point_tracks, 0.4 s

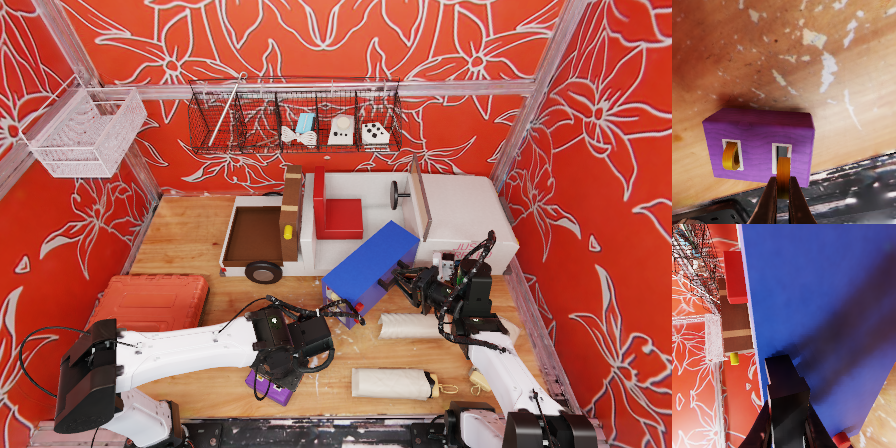R 143 122 806, -73 -28 63, 21 77 60, 21. L -116 325 760, -6 56 82, 90 39 -20, 9. Camera 874, -1 -65 -76
0: (445.6, 298.2, 0.731)
1: (396.8, 270.4, 0.794)
2: (398.7, 282.6, 0.819)
10: (278.6, 359.8, 0.661)
11: (288.5, 376.2, 0.757)
12: (277.0, 370.0, 0.763)

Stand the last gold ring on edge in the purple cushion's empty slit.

0: (445.6, 298.1, 0.731)
1: (397.3, 273.7, 0.800)
2: (398.2, 279.5, 0.812)
10: (278.4, 363.3, 0.667)
11: (284.2, 379.2, 0.763)
12: (276.4, 374.6, 0.766)
